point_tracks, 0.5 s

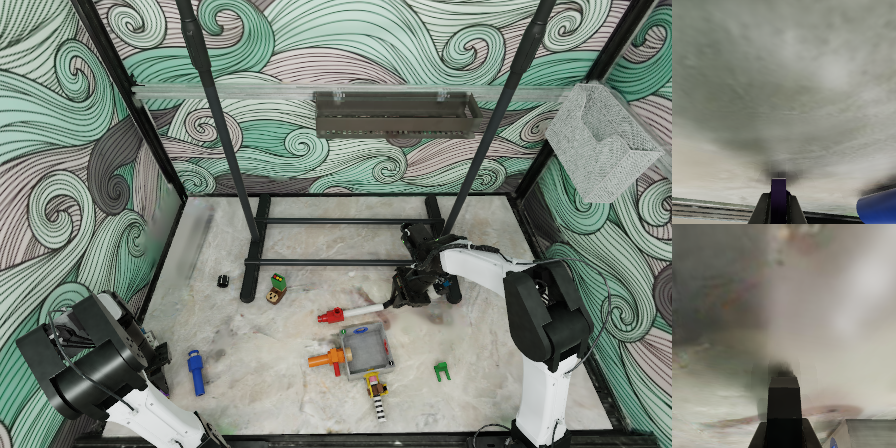R 158 204 880, -37 64 68, 21 77 -61, 14. L -392 372 750, 22 86 46, 86 -40 33, 7. Camera 844, 1 -63 -78
0: (420.7, 277.5, 0.799)
1: (393.9, 295.7, 0.890)
2: (398.0, 307.4, 0.870)
10: (135.3, 352.8, 0.695)
11: (167.9, 385.9, 0.755)
12: (155.4, 392.7, 0.746)

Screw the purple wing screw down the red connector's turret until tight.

0: (421.2, 277.4, 0.800)
1: (395.5, 297.9, 0.887)
2: (397.8, 304.8, 0.875)
10: (136.2, 345.5, 0.666)
11: (168.3, 379.5, 0.729)
12: (158.9, 384.4, 0.723)
